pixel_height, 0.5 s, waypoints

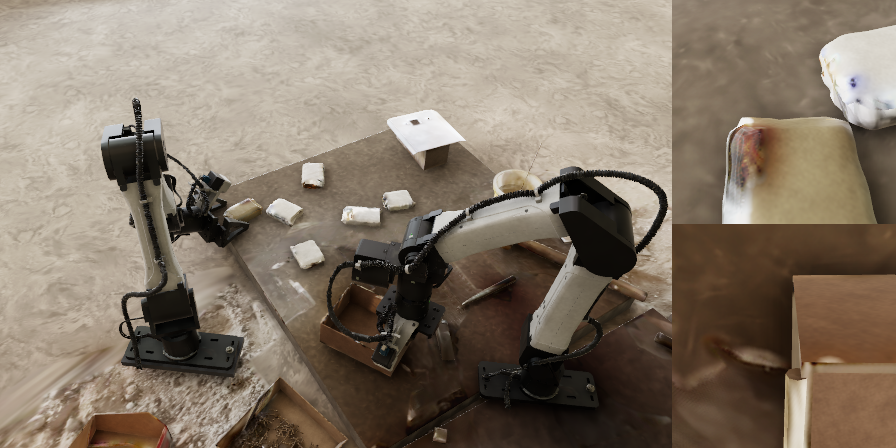R 127 864 607, -1 100 1, -87 -1 50, 2. L -235 907 979, 72 39 57, 62 0 -79, 94. Camera 919, 0 69 72, 100 0 0

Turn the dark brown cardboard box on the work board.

R413335045500461497499 L233217008499500500500
